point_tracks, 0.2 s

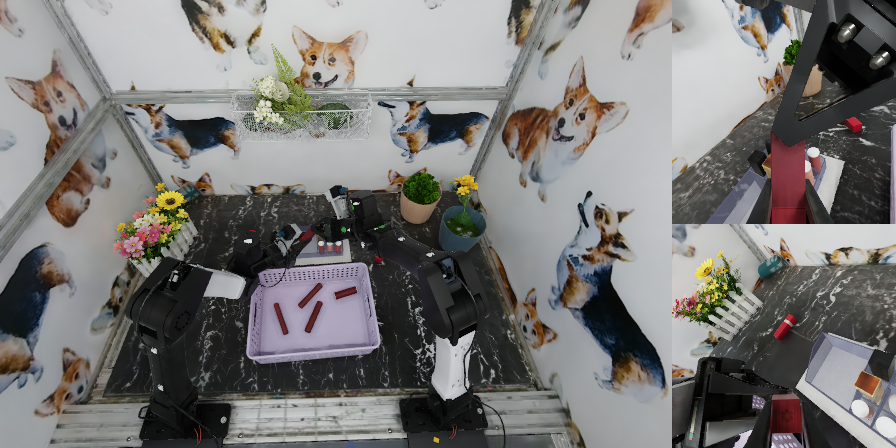R -55 10 913, -83 -2 56, 56 -10 82, 20. L -90 41 932, 78 -40 48, 58 75 -32, 20. Camera 889, 0 -64 -77
0: (352.6, 228.6, 0.845)
1: (312.7, 228.3, 0.897)
2: (321.1, 226.8, 0.929)
10: (269.6, 256.0, 0.875)
11: (309.3, 243.0, 0.926)
12: (301.9, 232.7, 0.939)

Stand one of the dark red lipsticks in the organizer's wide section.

0: (352.6, 228.6, 0.845)
1: (313.7, 228.1, 0.900)
2: (320.1, 226.9, 0.925)
10: (269.7, 256.0, 0.874)
11: (308.4, 241.6, 0.928)
12: (302.9, 234.0, 0.937)
